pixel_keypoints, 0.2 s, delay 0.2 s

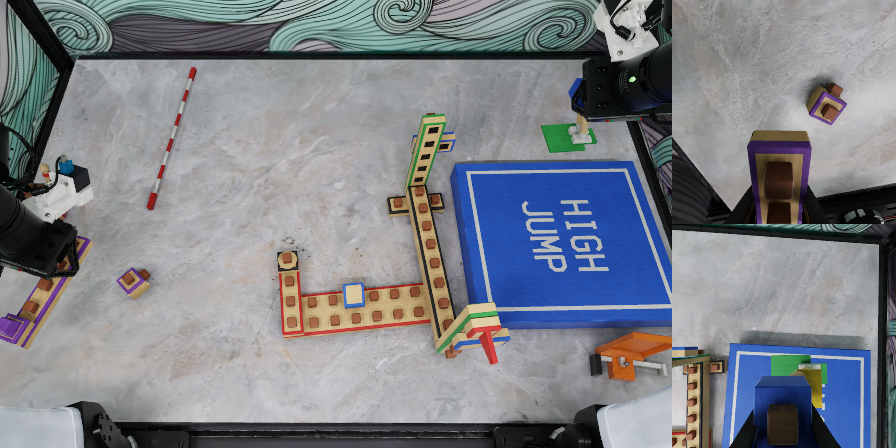R 325 -157 601, -4 -6 100, 100 -7 3, 29. L -378 56 643, 0 47 88, 95 26 -14, 31. Camera 717, 0 -45 -89

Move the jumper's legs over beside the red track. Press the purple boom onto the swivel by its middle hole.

R808270398716315416745308420 L189510502251577502230558504
